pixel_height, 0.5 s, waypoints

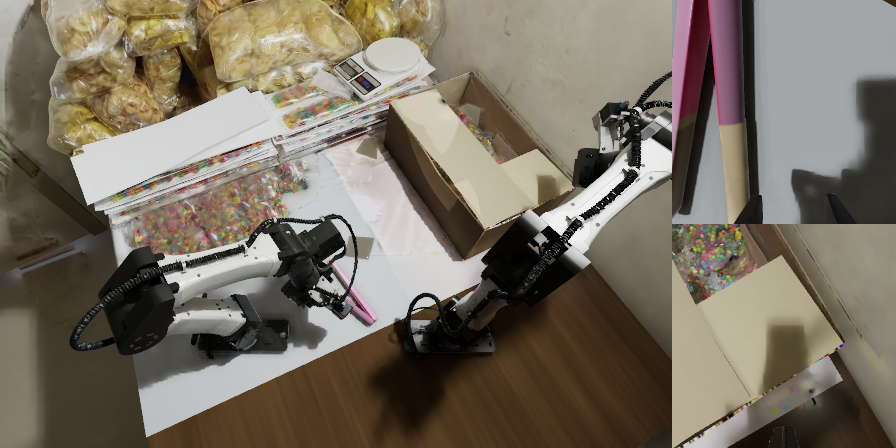R 469 612 448, 5 85 53, 99 1 -10, 0. L -54 841 278, 20 98 -8, -63 7 -78, 32. Camera 896, -1 88 48, 100 1 0

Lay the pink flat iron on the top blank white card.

R581173284 L329288069509502485501
